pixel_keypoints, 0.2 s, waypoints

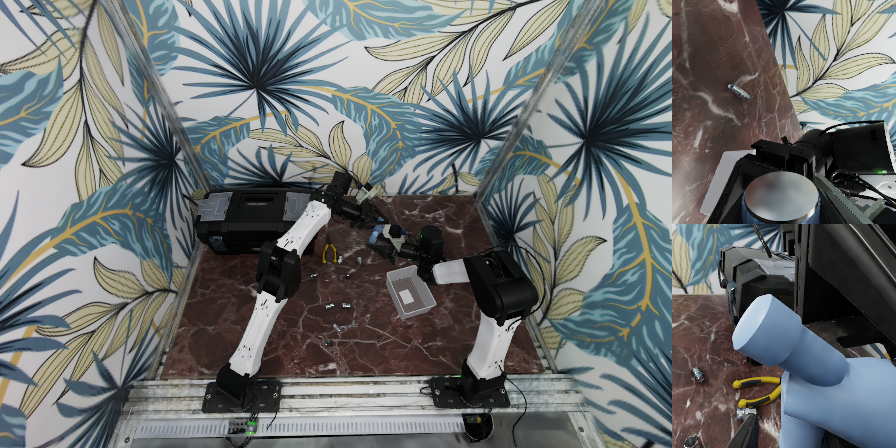R 122 55 911, -91 -24 34, 38 -81 45, 36. L 148 -3 894, 92 33 19, 30 -31 -90, 36. Camera 896, 1 -61 -79

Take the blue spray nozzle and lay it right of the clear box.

R572540509534533514539517507 L512479500549495505543501495
